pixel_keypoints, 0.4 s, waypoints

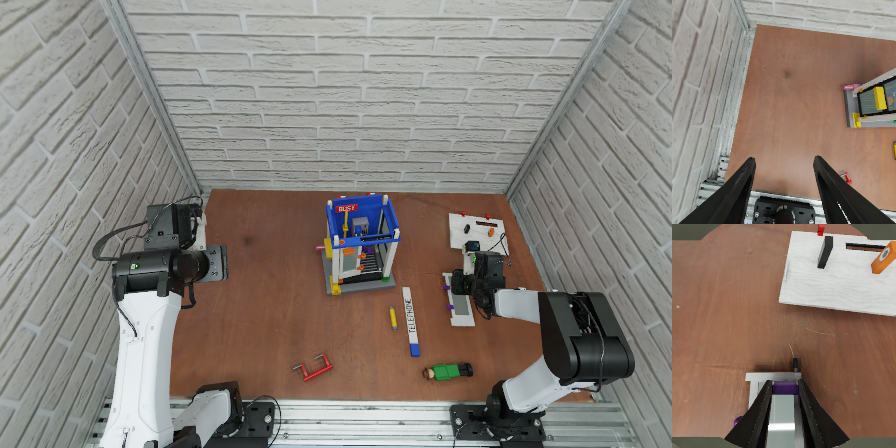R 370 154 983, 1 -7 100, 100 3 -1, 25. L -272 84 702, -8 8 99, 99 -10 8, 59. Camera 897, 1 -62 -78

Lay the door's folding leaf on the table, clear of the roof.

R640596498617579498628580498 L352563500391556500356562500
